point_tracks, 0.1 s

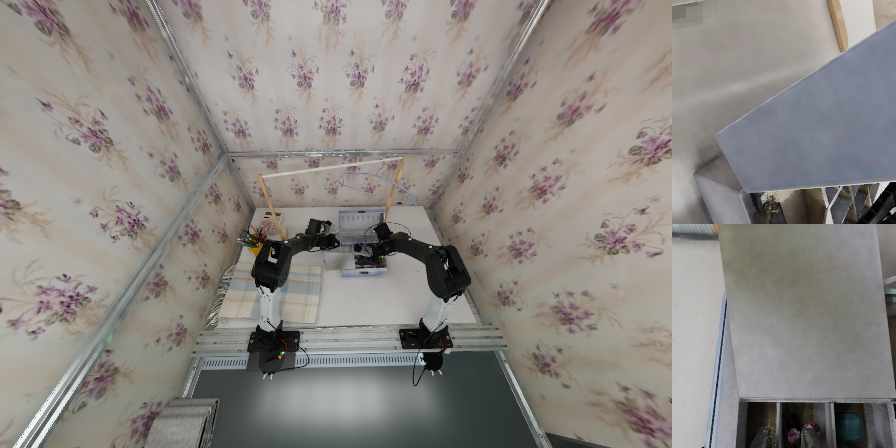R 117 184 909, -68 51 52, -5 -75 67, 16. L 18 106 978, 78 19 60, 62 -29 -73, 0. Camera 886, 0 -64 -77
0: (380.1, 251.2, 0.847)
1: (360.6, 265.3, 0.897)
2: (359.6, 258.7, 0.922)
10: (320.3, 241.3, 0.907)
11: (340.7, 244.0, 0.971)
12: (338.2, 244.8, 0.985)

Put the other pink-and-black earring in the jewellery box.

0: (386.3, 250.7, 0.788)
1: (364.3, 261.2, 0.857)
2: (365.5, 254.4, 0.880)
10: (320.4, 242.4, 0.912)
11: (340.3, 245.6, 0.977)
12: (337.8, 246.4, 0.991)
